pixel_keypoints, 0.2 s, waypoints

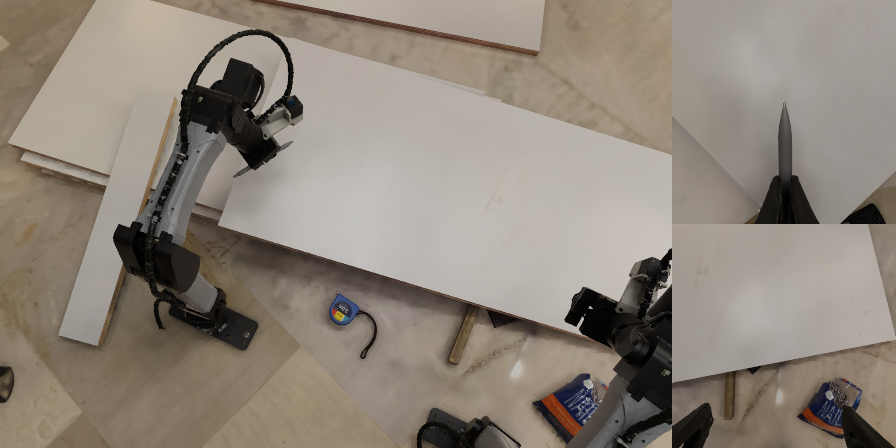R 445 147 789, 23 -12 97, 89 42 -16, 93. L -134 -145 967, 29 15 95, 57 77 -29, 8. Camera 1100, 0 -33 -95

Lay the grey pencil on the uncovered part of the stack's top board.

L371333510402363514396355510
